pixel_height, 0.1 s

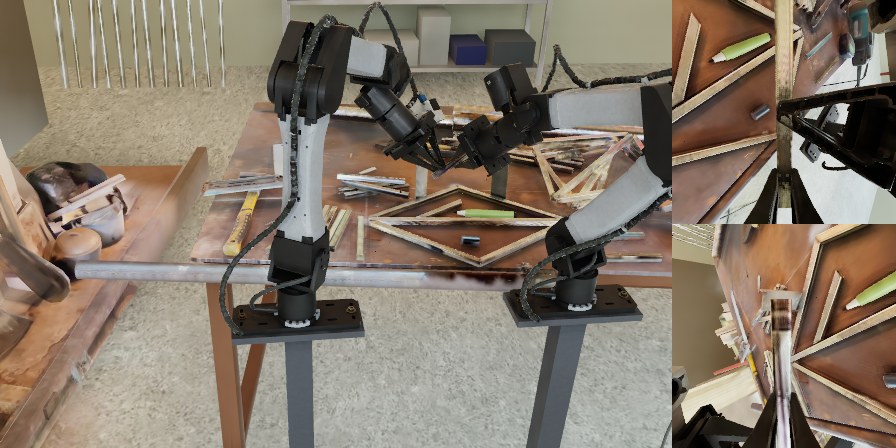R 231 554 1229, -47 65 60, 52 75 -41, 11. L 188 548 1196, 68 72 -12, 61 -65 -46, 11. Camera 710, 0 49 87, 100 0 0

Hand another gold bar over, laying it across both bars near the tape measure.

R458161157500500500489 L438166163500500500525
